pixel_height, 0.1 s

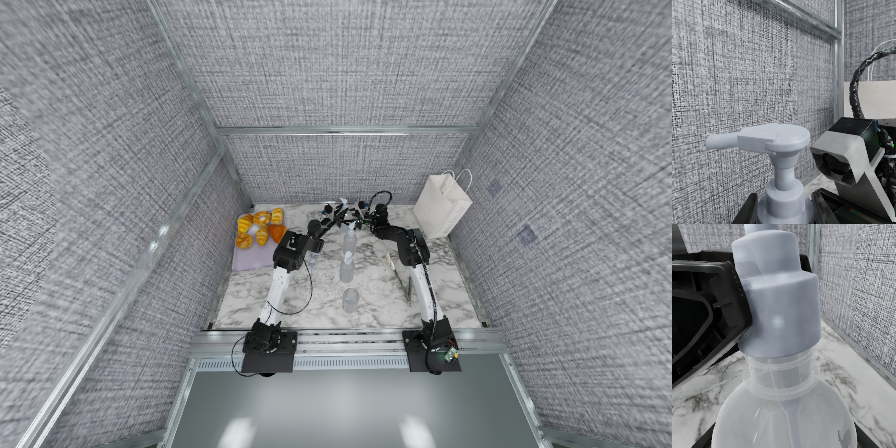R 52 796 676, -98 1 18, 18 2 98, 65. L 41 720 670, 72 -34 60, 65 5 -76, 29. Camera 905, 0 79 62, 100 0 0

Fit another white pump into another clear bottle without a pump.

R345217110500498500496 L345208182499501502489
